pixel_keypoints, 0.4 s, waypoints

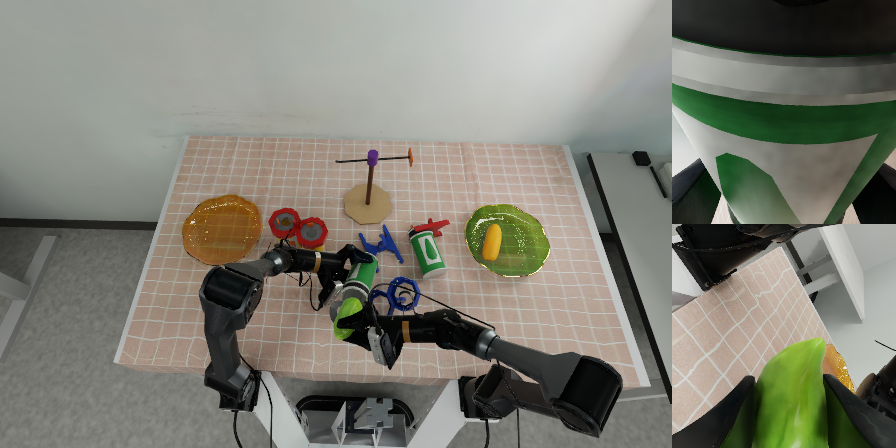R 21 237 832, -93 10 36, -27 -84 -47, 34. L 72 119 1009, 90 15 42, -40 69 60, 67. Camera 1034, -1 -49 -87

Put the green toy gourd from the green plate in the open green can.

R563643530515656525510634529 L486559500522573488530557513
